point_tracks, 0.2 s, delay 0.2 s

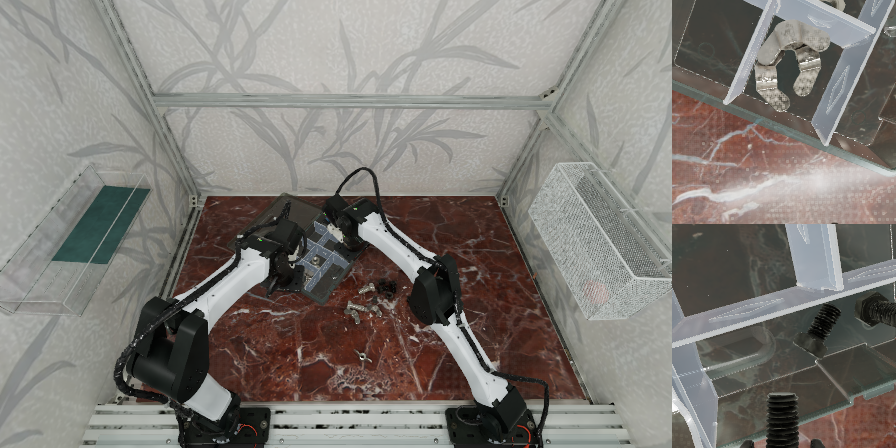R 56 86 982, 7 40 92, 71 -67 23, 23. L -123 164 867, 9 43 90, 99 7 -13, 40. Camera 886, 0 -63 -77
0: (353.4, 238.2, 0.872)
1: (349.4, 257.3, 0.977)
2: (359.3, 247.4, 0.987)
10: (278.7, 272.3, 0.759)
11: (300.9, 286.5, 0.863)
12: (279.0, 284.3, 0.871)

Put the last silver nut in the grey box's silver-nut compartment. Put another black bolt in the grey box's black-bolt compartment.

0: (354.1, 230.8, 0.856)
1: (349.2, 247.0, 0.966)
2: (356.9, 240.0, 0.972)
10: (278.9, 272.0, 0.765)
11: (301.0, 285.6, 0.870)
12: (279.0, 283.5, 0.878)
